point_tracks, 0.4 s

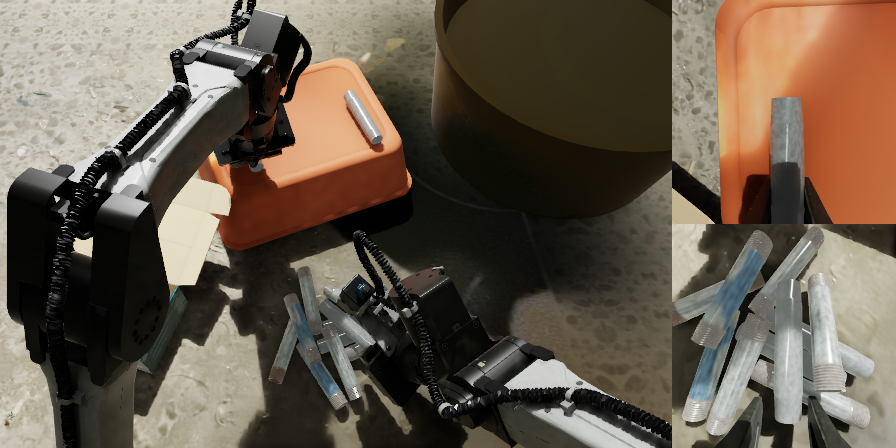R 51 162 695, -43 11 90, 66 -63 40, 33. L -123 -106 757, -17 14 98, 93 -30 20, 20. Camera 720, 1 -51 -86
0: (428.9, 359.3, 0.587)
1: (361.8, 363.1, 0.684)
2: (387.6, 333.6, 0.705)
10: (250.7, 122.1, 0.640)
11: (263.4, 145.4, 0.761)
12: (236.3, 153.1, 0.753)

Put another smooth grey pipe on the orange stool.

0: (426.7, 358.1, 0.593)
1: (361.2, 361.5, 0.691)
2: (386.7, 333.1, 0.711)
10: (247.2, 125.9, 0.645)
11: (252.6, 150.1, 0.764)
12: (239.1, 154.0, 0.760)
